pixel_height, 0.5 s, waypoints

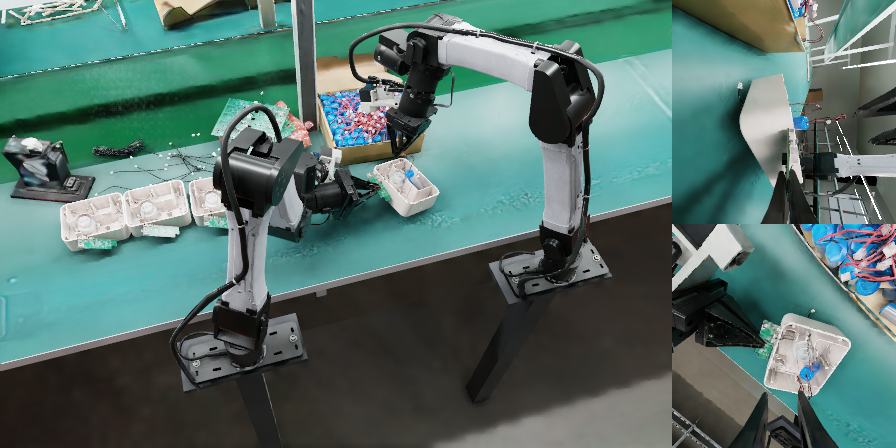R 129 866 792, -20 96 -21, 56 29 78, 23. L 80 942 749, 89 23 39, 26 -96 -4, 2. Camera 1004, 0 82 57, 100 0 0

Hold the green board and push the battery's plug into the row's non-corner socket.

R400148138500499500499 L373191057498500501498
